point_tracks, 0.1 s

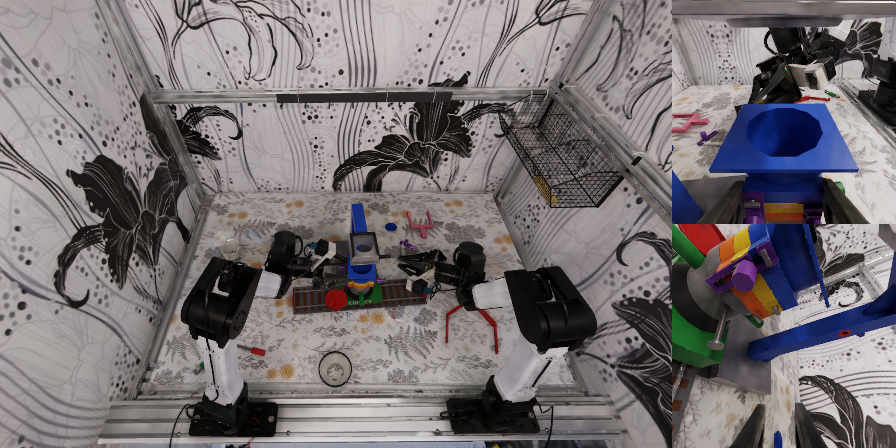R 191 110 910, -89 -20 42, 1 -91 -41, 23. L 28 126 867, 99 8 9, -1 77 -64, 54. Camera 897, -1 -64 -77
0: (446.5, 273.5, 0.859)
1: (402.4, 268.8, 0.918)
2: (403.8, 255.9, 0.901)
10: (302.0, 267.3, 0.857)
11: (346.4, 282.4, 0.844)
12: (346.1, 258.9, 0.891)

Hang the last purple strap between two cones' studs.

0: (449.4, 267.2, 0.862)
1: (407.2, 263.6, 0.935)
2: (408.9, 249.7, 0.926)
10: (301.6, 269.5, 0.862)
11: (345.6, 278.0, 0.863)
12: (345.3, 267.6, 0.886)
